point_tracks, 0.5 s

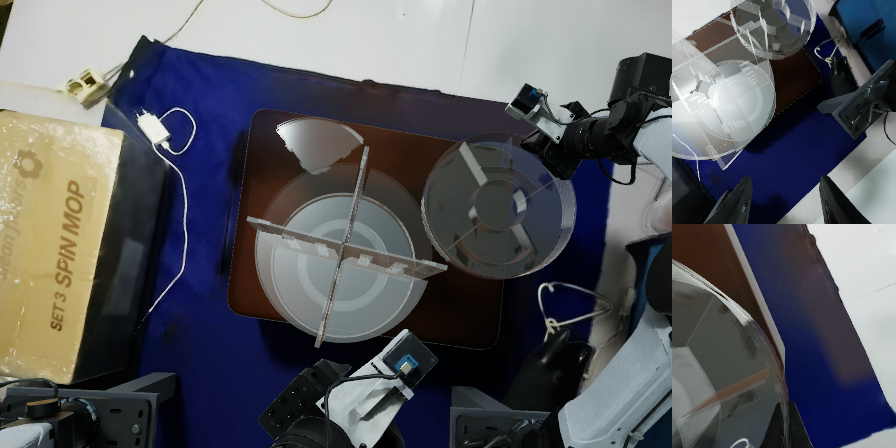R 318 -131 813, -37 -8 92, 55 -82 15, 4. L 24 161 463, 37 -12 92, 70 68 -20, 50. Camera 835, 0 -16 -99
0: (591.1, 138.7, 0.702)
1: (525.3, 150.2, 0.811)
2: (532.6, 138.4, 0.814)
10: (307.0, 469.1, 0.353)
11: (388.5, 423.8, 0.457)
12: (335.2, 367.8, 0.470)

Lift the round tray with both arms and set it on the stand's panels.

0: (646.7, 163.0, 0.625)
1: (567.4, 165.1, 0.735)
2: (575.4, 155.4, 0.737)
10: (393.7, 420.5, 0.375)
11: (463.1, 414.5, 0.469)
12: (428.3, 346.0, 0.487)
